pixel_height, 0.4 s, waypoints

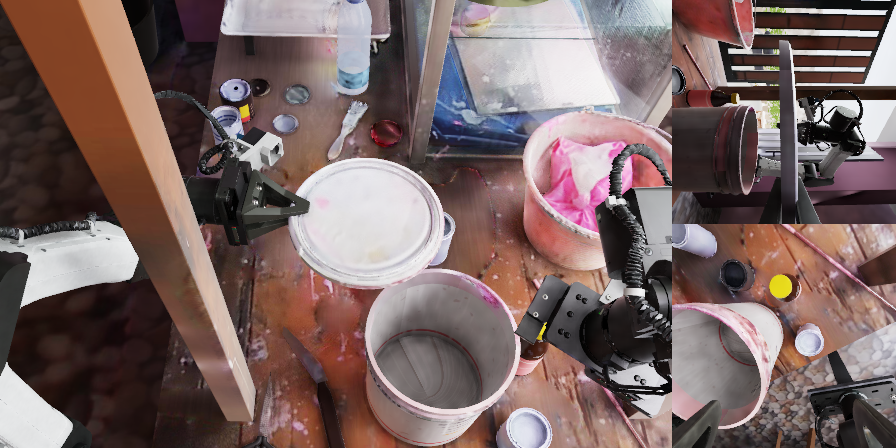R 245 602 229, -4 98 22, 84 15 -53, 94. L -44 606 412, 99 -3 -13, -2 -100 3, 7. Camera 865, 0 84 54, 100 0 0

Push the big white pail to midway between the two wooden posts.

R584339275509482492499 L346266244502530503493
